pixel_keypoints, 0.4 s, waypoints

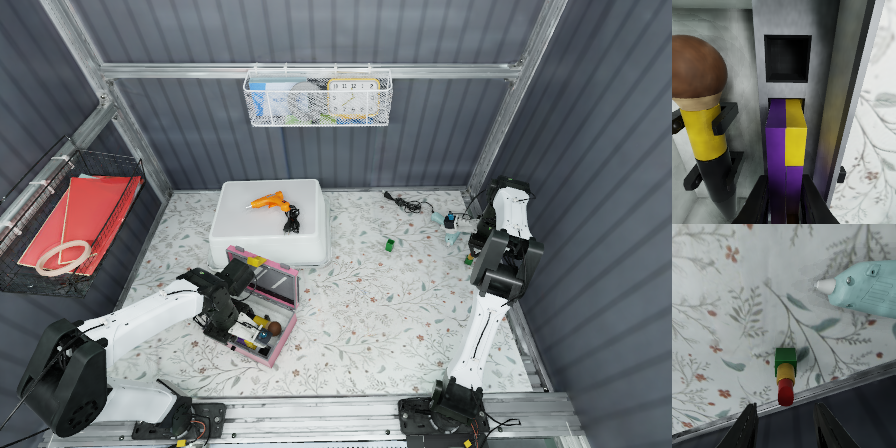R 424 74 965, 0 65 76, 44 -68 58, 38. L -257 281 822, 1 64 77, -40 71 -58, 19. Camera 867, -1 -64 -77

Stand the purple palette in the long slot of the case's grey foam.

R654498500637545503641528497 L389635508399671512404657502
